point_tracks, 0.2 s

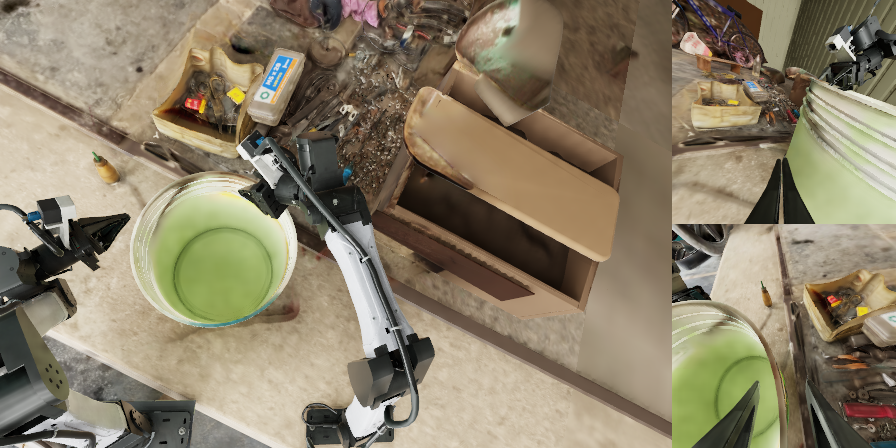R -162 -78 718, -81 -17 56, 49 -73 48, 45. L -406 -9 709, 76 -54 36, 65 65 -40, 0. Camera 908, 22 -32 -92
0: (298.6, 191.0, 0.650)
1: (241.2, 195.3, 0.702)
2: (261.5, 172.4, 0.733)
10: (56.6, 254.9, 0.666)
11: (124.2, 222.5, 0.705)
12: (119.8, 215.7, 0.713)

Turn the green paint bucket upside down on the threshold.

0: (300.5, 193.4, 0.640)
1: (246.8, 199.3, 0.703)
2: (269.1, 177.7, 0.735)
10: (56.6, 254.9, 0.665)
11: (124.2, 222.5, 0.705)
12: (119.8, 215.7, 0.713)
